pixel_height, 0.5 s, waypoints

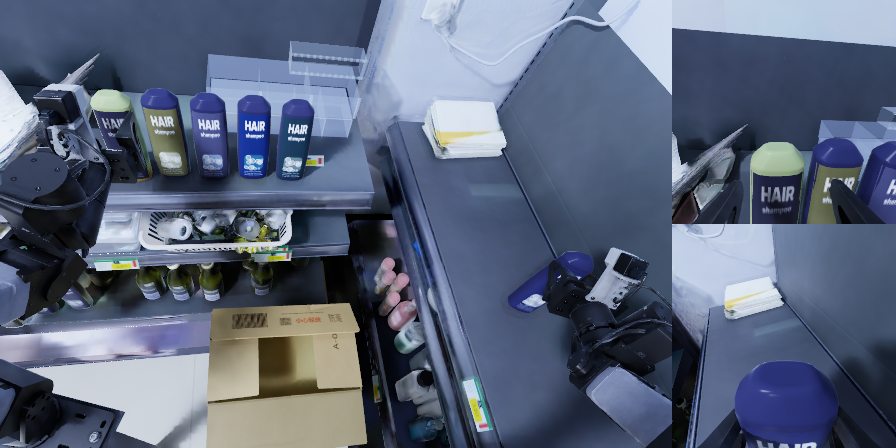R 541 530 313, 19 26 95, 98 5 -21, 55. L -252 431 428, -8 -6 99, 99 -7 8, 66. Camera 698, 16 82 55, 98 -20 0

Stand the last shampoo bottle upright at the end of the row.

R550231229508494494459 L102154238487496504499
